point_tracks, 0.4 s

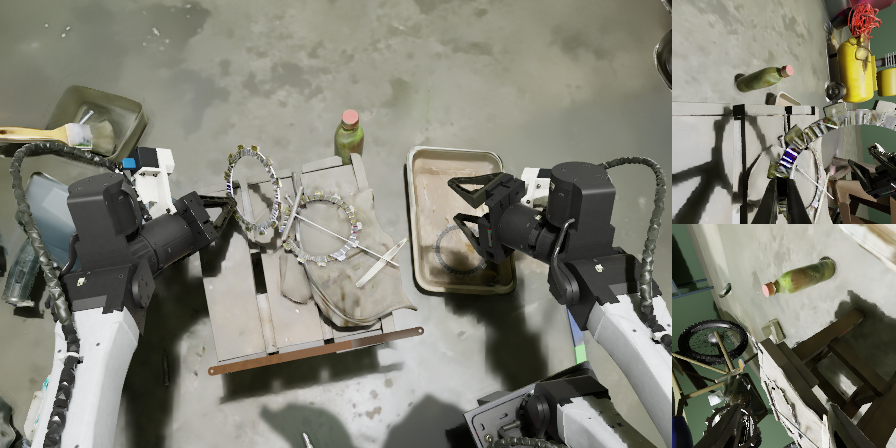R 174 -31 751, -60 -35 72, 25 77 59, 61. L -150 -25 725, 54 -41 73, 66 -33 -68, 9. Camera 1094, 1 -28 -96
0: (532.9, 232.6, 0.665)
1: (455.9, 178.3, 0.728)
2: (462.5, 223.8, 0.775)
10: (156.7, 244.3, 0.638)
11: (231.9, 202.0, 0.716)
12: (220.9, 209.4, 0.735)

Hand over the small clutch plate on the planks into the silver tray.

0: (544.7, 238.7, 0.629)
1: (456.9, 176.8, 0.657)
2: (455.9, 218.2, 0.719)
10: (180.8, 242.2, 0.632)
11: (261.2, 192.5, 0.686)
12: (256.1, 197.0, 0.703)
